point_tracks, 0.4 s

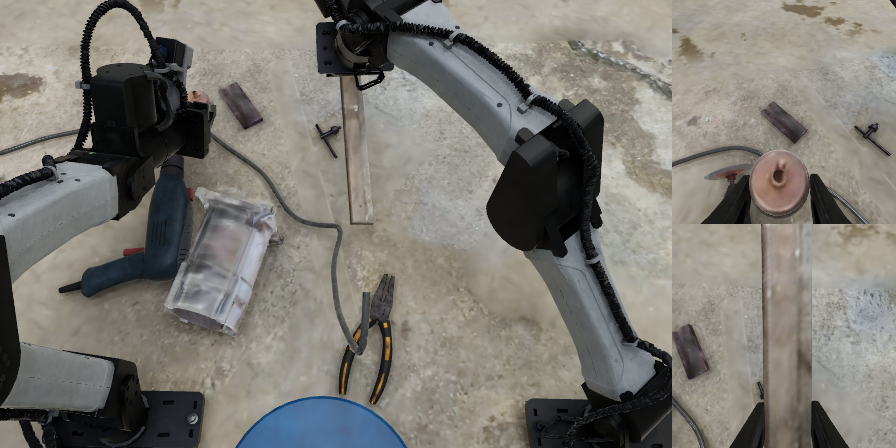R 20 -246 822, -7 -14 99, 100 -5 6, 31. L -200 -164 796, 21 -48 85, 97 20 -13, 42. Camera 775, -1 -47 -88
0: (358.2, 42.5, 0.703)
1: (332.3, 57.9, 0.820)
2: (366.7, 56.7, 0.823)
10: (155.0, 138.8, 0.694)
11: (216.6, 112.8, 0.792)
12: (175.9, 105.4, 0.800)

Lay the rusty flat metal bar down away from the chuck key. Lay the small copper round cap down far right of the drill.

0: (399.5, 47.3, 0.719)
1: (379.2, 68.6, 0.838)
2: (392.4, 67.8, 0.839)
10: (204.5, 130.9, 0.719)
11: (247.6, 102.1, 0.817)
12: (234.9, 99.4, 0.820)
